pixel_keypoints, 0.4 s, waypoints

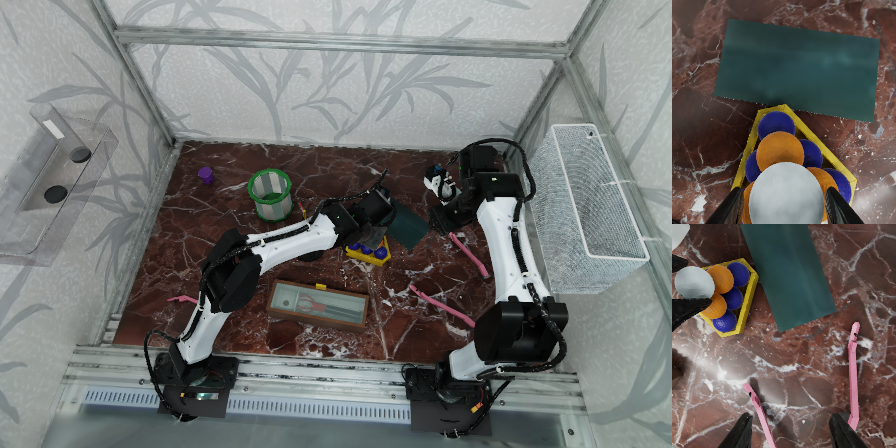R 250 -7 882, -15 23 96, 89 -39 23, 45. L 93 15 1000, 30 1 95, 84 47 -27, 51. Camera 972, 0 -51 -86

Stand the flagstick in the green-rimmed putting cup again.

R629475500594503501615488499 L512491424536502433514484432
